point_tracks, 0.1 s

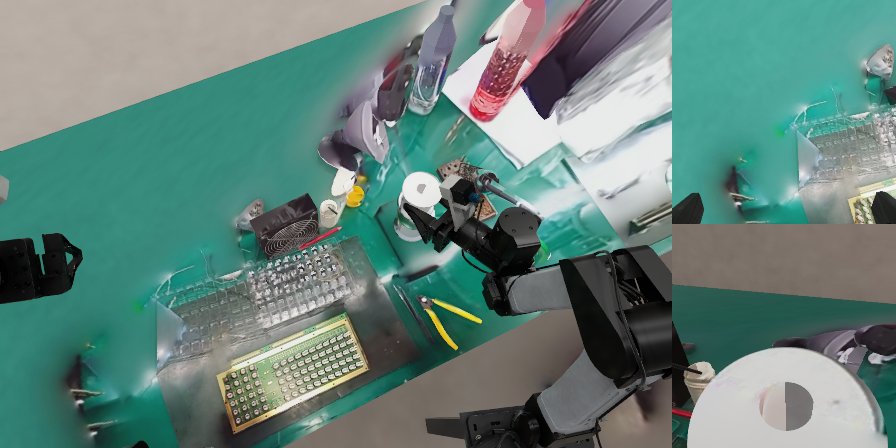R 154 -47 783, -71 -58 41, 70 -64 30, 58. L -372 47 525, -6 -7 100, 99 -13 5, 94. Camera 817, 0 -42 -91
0: (474.6, 237.2, 0.734)
1: (406.2, 212.0, 0.771)
2: (433.3, 185.6, 0.794)
10: (-46.1, 281.2, 0.406)
11: (82.3, 255.7, 0.528)
12: (-12.7, 267.8, 0.522)

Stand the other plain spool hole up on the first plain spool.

0: (478.8, 232.2, 0.721)
1: (416.7, 196.6, 0.753)
2: (430.4, 182.3, 0.761)
10: (-46.2, 281.3, 0.406)
11: (82.3, 255.7, 0.528)
12: (-13.0, 267.9, 0.522)
